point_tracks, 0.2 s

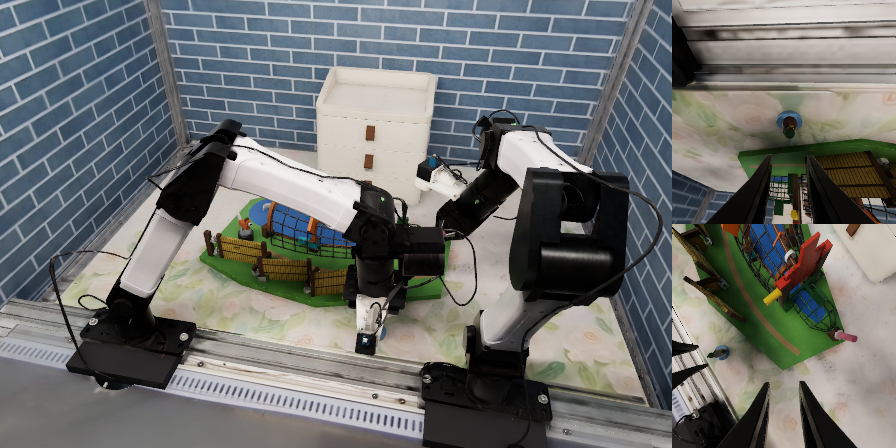R 201 15 865, -36 51 78, 66 -44 60, 29. L 73 152 829, 8 61 79, -98 -11 19, 37. Camera 704, 0 -79 -62
0: (483.5, 195.5, 0.772)
1: (437.1, 238.0, 0.850)
2: (451.0, 225.9, 0.880)
10: (375.6, 274.0, 0.734)
11: (361.1, 306.8, 0.835)
12: (392.6, 311.2, 0.824)

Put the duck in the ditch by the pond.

0: (483.5, 192.4, 0.770)
1: (436.3, 232.7, 0.852)
2: (450.6, 221.1, 0.880)
10: (375.0, 280.3, 0.743)
11: (358.8, 311.6, 0.843)
12: (389.7, 316.4, 0.834)
